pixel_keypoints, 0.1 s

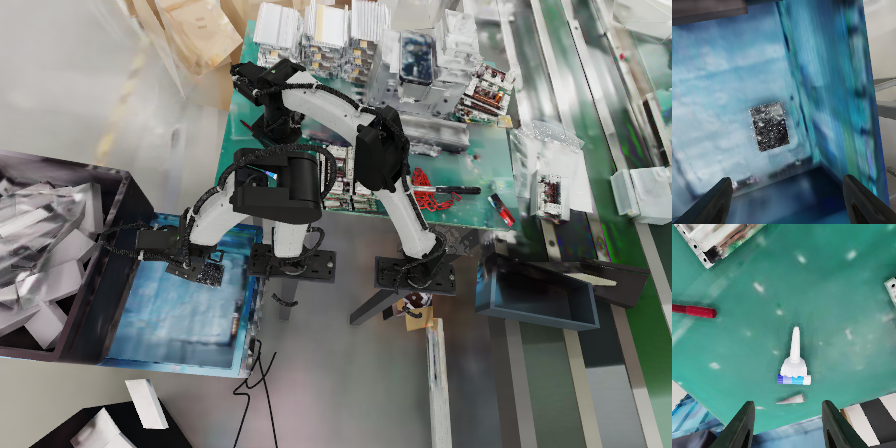R -151 -186 930, -17 37 91, 83 55 -6, 46. L -349 69 896, -37 12 92, 34 -90 26, 79. Camera 875, 16 -38 -91

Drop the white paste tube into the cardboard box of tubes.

R440350505431387505450404503 L358538500367513501347573499
